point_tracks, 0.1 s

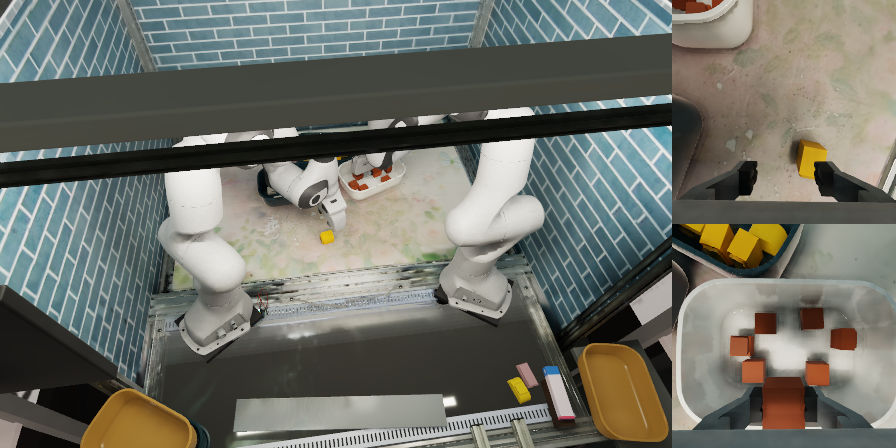R 144 -196 1503, -1 58 81, 87 -40 30, 30. L -35 -25 1393, 1 60 80, 50 69 -52, 51. Camera 1191, 0 -59 -81
0: (378.6, 146.1, 1.405)
1: (369.7, 172.8, 1.495)
2: (381.3, 167.9, 1.510)
10: (324.7, 193.2, 1.297)
11: (331.0, 223.8, 1.374)
12: (320.8, 209.5, 1.411)

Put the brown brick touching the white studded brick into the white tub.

0: (377.9, 145.8, 1.402)
1: (369.5, 172.6, 1.492)
2: (380.2, 168.3, 1.505)
10: (328.8, 207.9, 1.295)
11: (332.5, 238.3, 1.371)
12: (325.8, 221.8, 1.412)
